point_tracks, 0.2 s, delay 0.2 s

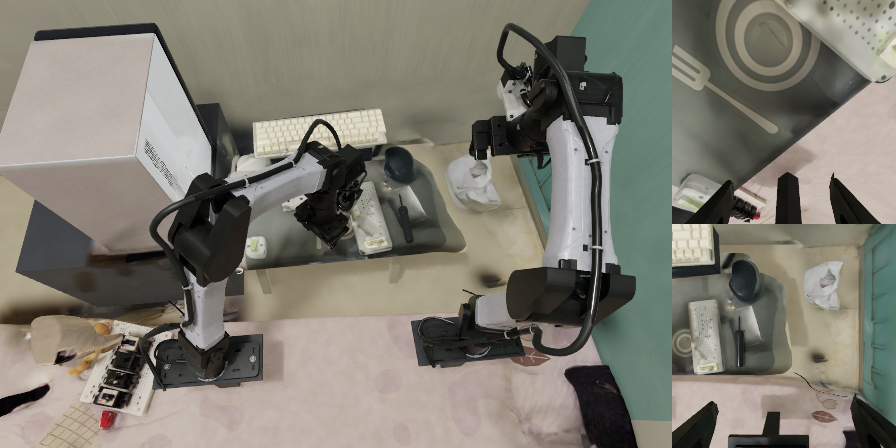R 298 -139 729, -3 6 100, 100 -8 3, 92. L -35 27 911, -4 55 84, 72 60 -35, 65. Camera 869, -2 -51 -86
0: (533.1, 128.6, 0.610)
1: (468.8, 150.2, 0.728)
2: (529.1, 146.0, 0.731)
10: (321.4, 204.9, 0.811)
11: (334.3, 247.2, 0.896)
12: (307.8, 224.4, 0.926)

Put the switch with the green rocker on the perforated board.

0: (533.1, 128.6, 0.610)
1: (468.8, 150.2, 0.728)
2: (529.1, 145.9, 0.731)
10: (267.8, 205.8, 0.806)
11: (292.4, 239.8, 0.903)
12: (255.1, 231.8, 0.911)
